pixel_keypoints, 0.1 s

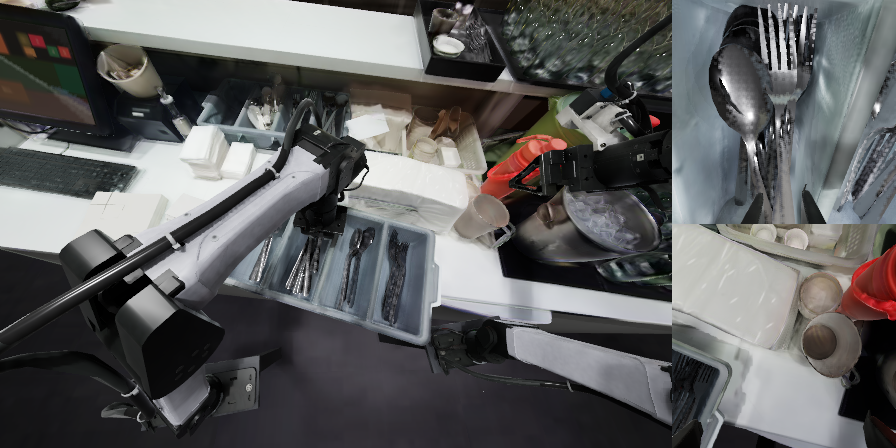R 370 -78 373, -11 1 99, 99 -8 11, 92. L -38 25 487, -8 48 88, 99 17 0, 20. Camera 569, 7 -46 -88

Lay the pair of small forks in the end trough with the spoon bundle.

R808405499675438499729433499 L486474502491517502478514502
